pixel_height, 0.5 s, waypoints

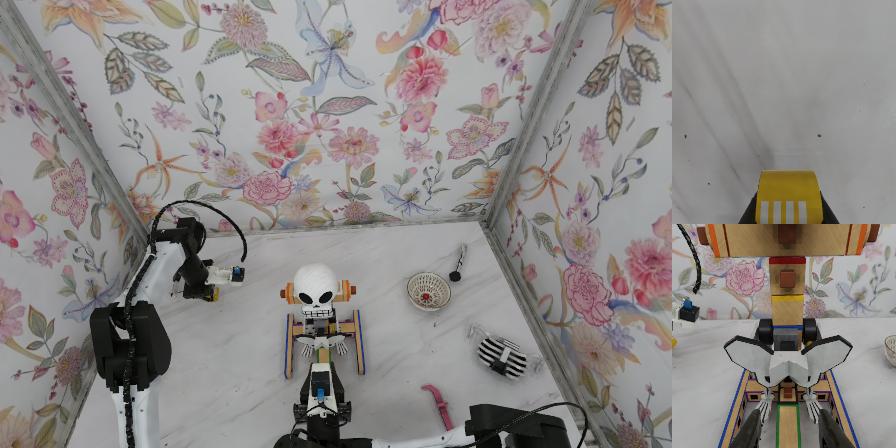R -43 689 273, -4 9 100, 100 2 4, 35. L -360 805 526, 5 99 10, 12 10 -99, 30. Camera 866, -2 72 70, 100 2 0

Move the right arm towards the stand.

R322369177500500500499 L244305073502439502470
